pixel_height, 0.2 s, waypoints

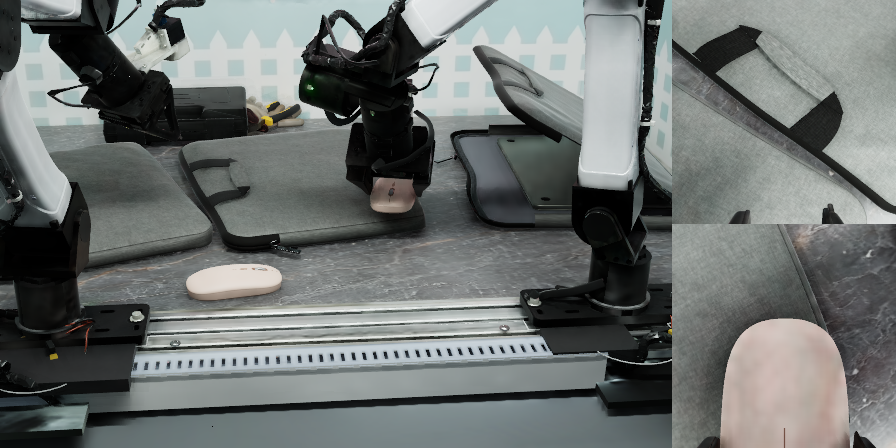R 75 437 1115, 11 82 56, 98 0 -19, 57. L -224 361 1117, 37 76 53, 82 0 -57, 33. Camera 502, 0 40 91, 100 0 0

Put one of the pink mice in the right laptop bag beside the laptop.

R402149099501498494459 L160129142500500500501
